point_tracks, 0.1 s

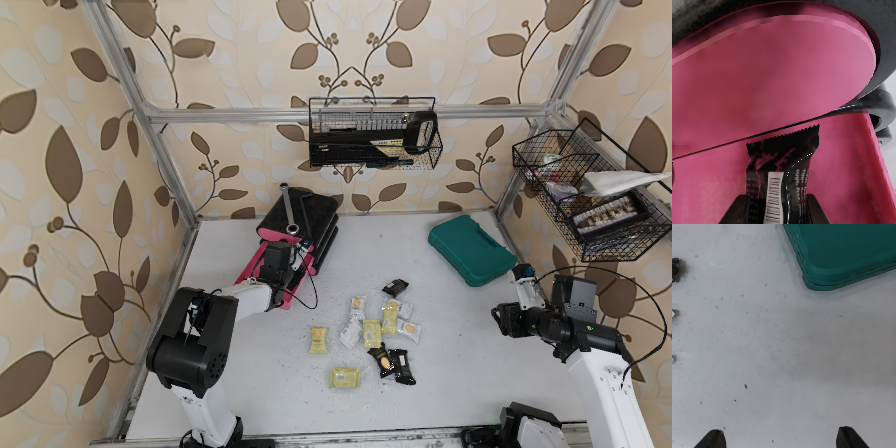R 403 205 758, -8 7 99, 99 -9 8, 55. L -131 113 951, 10 -16 98, 78 62 2, 24. Camera 870, 0 -69 -72
0: (545.0, 323.7, 0.638)
1: (492.9, 313.2, 0.755)
2: (523.3, 309.7, 0.761)
10: (280.3, 275.3, 0.833)
11: (297.2, 267.2, 0.951)
12: (285.3, 257.9, 0.950)

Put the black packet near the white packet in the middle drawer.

0: (544.9, 323.6, 0.638)
1: (492.7, 313.2, 0.755)
2: (523.3, 309.6, 0.761)
10: (279.7, 276.7, 0.833)
11: (298.9, 271.7, 0.953)
12: (281.2, 257.9, 0.951)
